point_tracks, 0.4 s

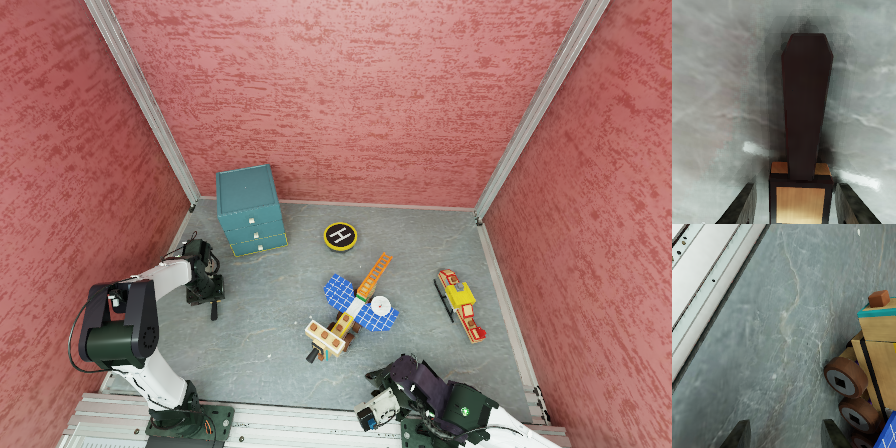R 91 389 730, -58 24 78, -36 -93 3, 44. L -383 230 946, -4 51 86, 97 -19 16, 49. Camera 896, 1 -64 -77
0: (412.0, 394.5, 0.636)
1: (378.4, 397.4, 0.729)
2: (368.8, 372.2, 0.730)
10: (200.7, 284.5, 0.843)
11: (225.2, 294.8, 0.952)
12: (202.5, 299.8, 0.941)

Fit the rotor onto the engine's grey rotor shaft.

0: (412.0, 394.4, 0.636)
1: (378.4, 397.3, 0.729)
2: (368.8, 372.2, 0.730)
10: (200.7, 284.1, 0.844)
11: (218.7, 295.8, 0.950)
12: (209.4, 297.7, 0.945)
